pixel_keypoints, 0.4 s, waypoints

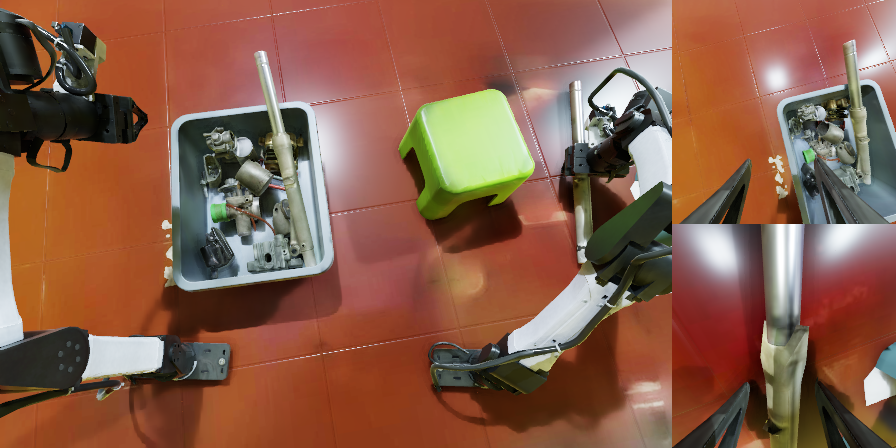R 568 -126 809, 22 10 97, 97 6 -23, 65. L -341 -170 555, 7 -29 95, 99 10 -4, 63. Camera 784, -2 -26 -97

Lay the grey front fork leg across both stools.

R768404509730425502752426514 L226343501314345501260338500
